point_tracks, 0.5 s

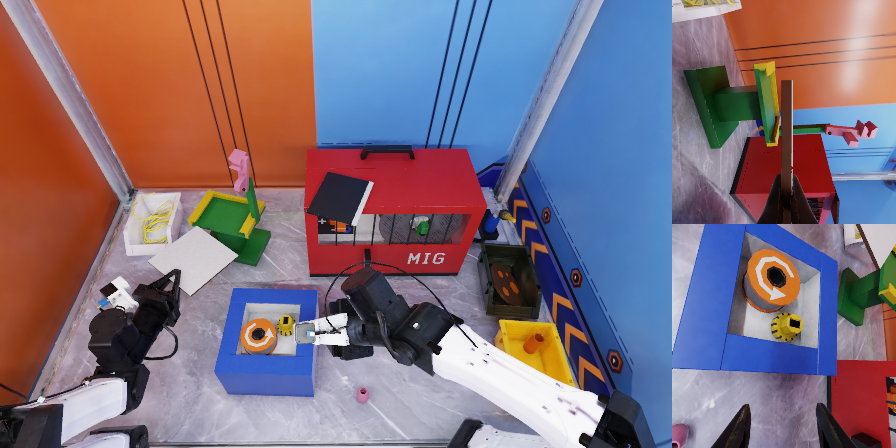R -15 195 743, -59 20 79, -7 -98 20, 48. L -337 108 826, 21 -71 67, 10 -66 -74, 6. Camera 873, 0 -65 -76
0: (369.5, 327.8, 0.648)
1: (329.2, 345.8, 0.736)
2: (327.0, 308.8, 0.749)
10: (144.9, 325.9, 0.746)
11: (174.5, 271.9, 0.816)
12: (176.9, 278.8, 0.835)

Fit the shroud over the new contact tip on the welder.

0: (375.5, 339.4, 0.653)
1: (339.2, 359.1, 0.742)
2: (349.1, 324.3, 0.771)
10: (165.1, 328.2, 0.763)
11: (174.7, 273.9, 0.834)
12: (177.2, 279.1, 0.849)
